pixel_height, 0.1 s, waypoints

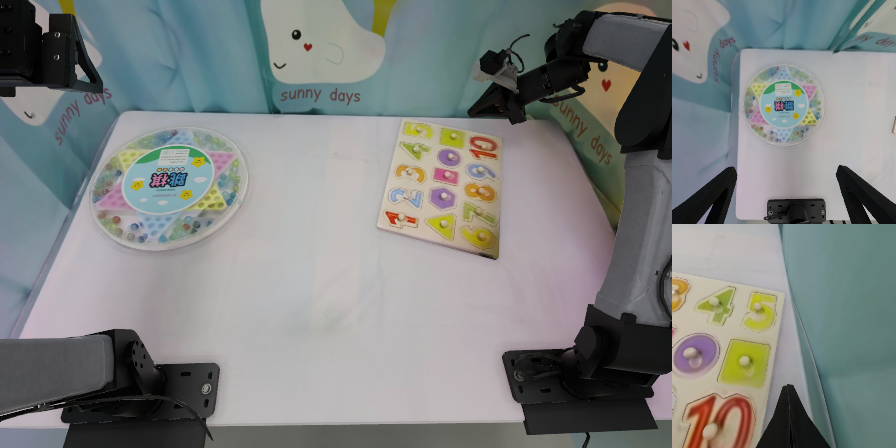R 305 499 584, -69 70 17, 12 -13 99, 0. L -302 244 319, 1 89 46, 100 -2 3, 92. Camera 546, 2 86 52, 100 -2 0

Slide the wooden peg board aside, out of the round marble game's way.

R468122016499500500500 L048083302
